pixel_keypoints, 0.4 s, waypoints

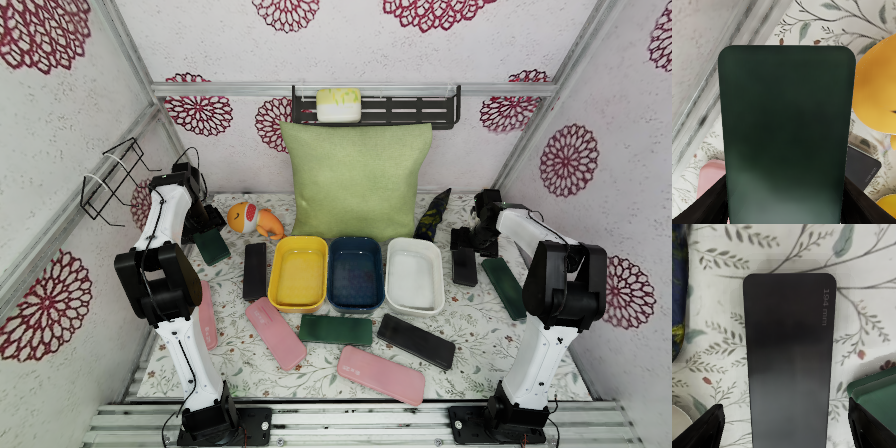R 416 82 893, 5 44 90, 97 18 -15, 85. L -386 31 836, -14 48 86, 81 -44 38, 70. Camera 793, 0 -64 -77

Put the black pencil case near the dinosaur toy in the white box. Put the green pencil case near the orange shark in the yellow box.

R642527525609542523645552523 L392496473415519471389531488
